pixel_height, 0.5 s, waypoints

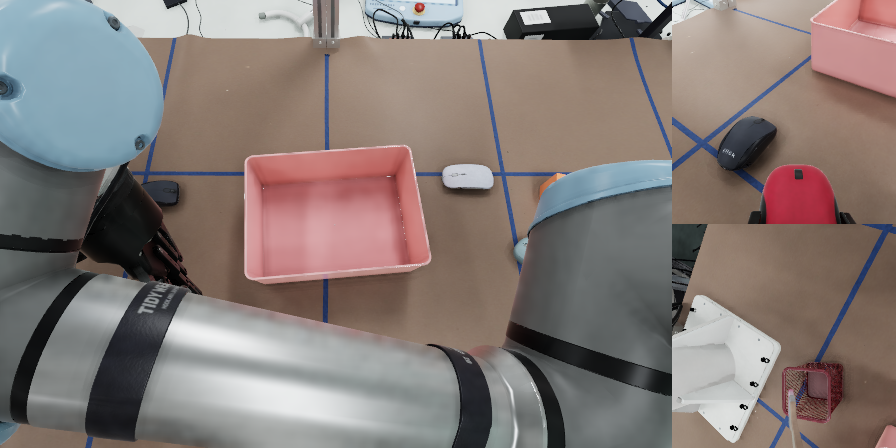R -171 421 61, 24 89 -39, -41 46 79, 6. L -453 576 174, 55 71 43, 61 0 -79, 56. Camera 684, 1 94 34, 100 -1 0

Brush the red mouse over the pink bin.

R207306219500498500494 L075248082500500500460
